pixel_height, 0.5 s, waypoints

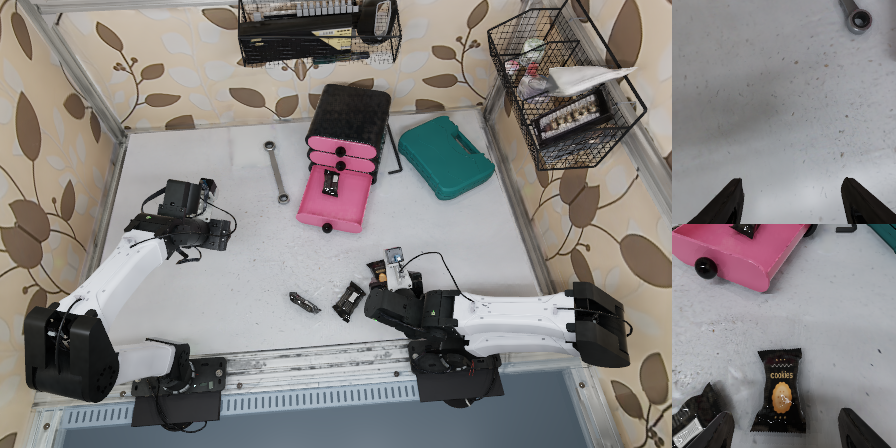R 112 890 367, -17 62 77, 97 -1 23, 65. L -299 841 466, 9 88 47, 98 0 -19, 64. Camera 969, -1 87 50, 100 1 0

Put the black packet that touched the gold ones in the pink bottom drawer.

R384279025500505500501 L213232128500500500501
